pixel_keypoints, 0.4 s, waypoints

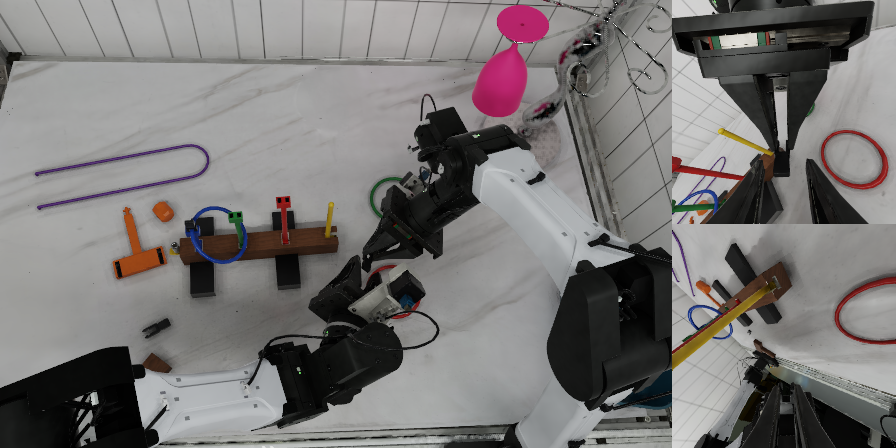R 54 39 779, -66 52 55, 74 60 32, 15. L 40 68 761, 25 -68 69, 71 61 35, 39. Camera 849, 6 -42 -90

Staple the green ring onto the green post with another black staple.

R599475500532534503542546497 L509673499545589499514550498
